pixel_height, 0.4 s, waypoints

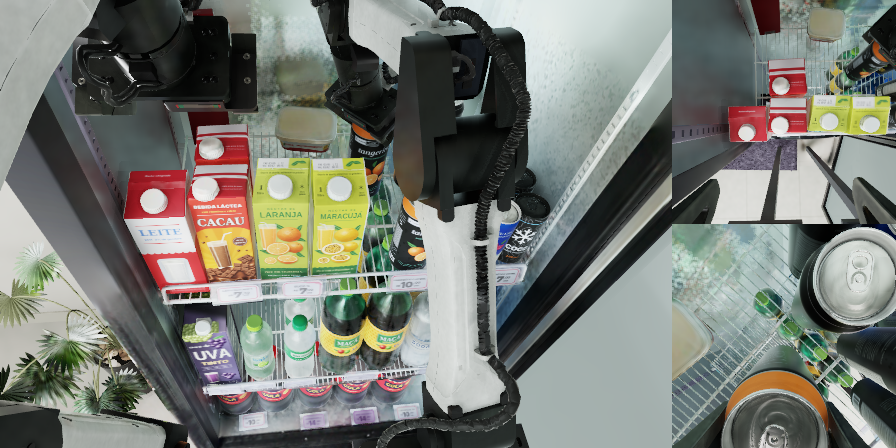R 87 499 589, 24 93 27, 74 0 -67, 66. L -123 284 360, -4 87 50, 100 -1 9, 94. Camera 654, 5 79 62, 100 -6 0

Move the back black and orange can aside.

R373125152509505495480
